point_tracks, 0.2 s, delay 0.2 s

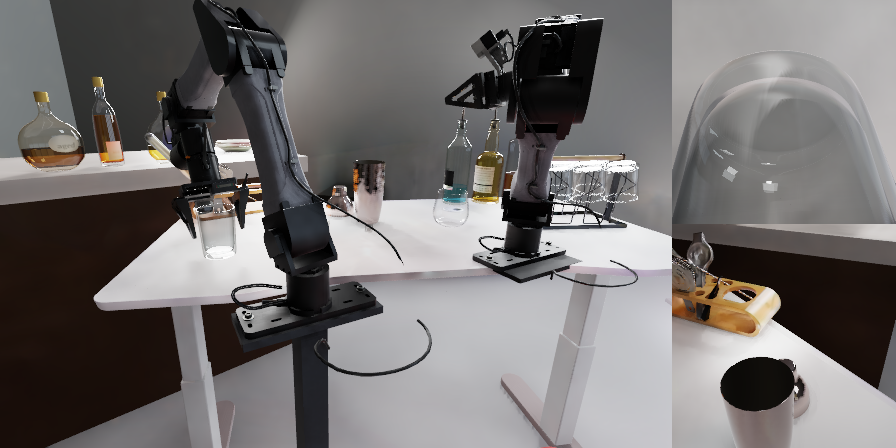R 269 -276 774, -81 4 58, 56 -24 79, 92. L -233 6 691, 23 97 1, 84 -20 50, 91. Camera 276, 0 -95 -30
0: (518.0, 84.6, 0.704)
1: (450.1, 98.3, 0.730)
2: (464.3, 100.3, 0.818)
10: (203.8, 168.0, 0.689)
11: (245.2, 221.6, 0.719)
12: (188.6, 233.2, 0.663)

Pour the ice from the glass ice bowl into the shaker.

0: (518.1, 84.7, 0.704)
1: (450.1, 98.4, 0.730)
2: (464.4, 100.4, 0.819)
10: (205.3, 121.8, 0.640)
11: (247.4, 182.1, 0.689)
12: (187.7, 191.9, 0.637)
